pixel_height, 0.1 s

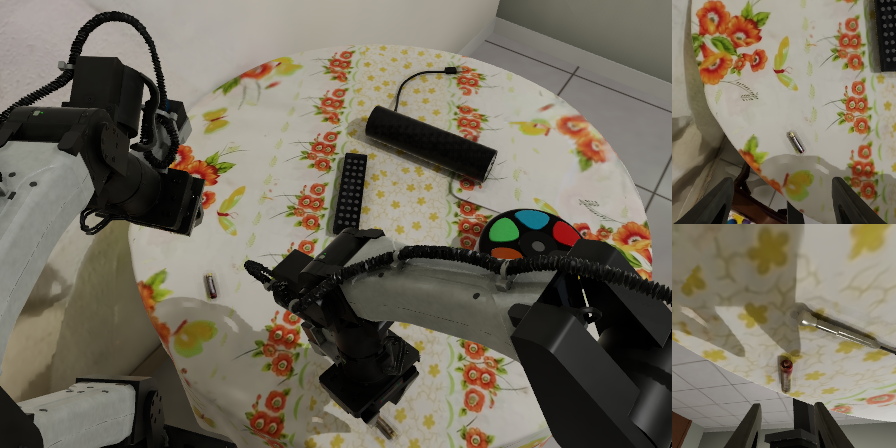R 56 674 232, 19 96 -20, 74 0 67, 38. L -206 544 436, 10 90 42, 97 0 -24, 70. Camera 719, 0 80 61, 100 0 0

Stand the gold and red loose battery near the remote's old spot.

R378408038500503499499 L170210175500500500501
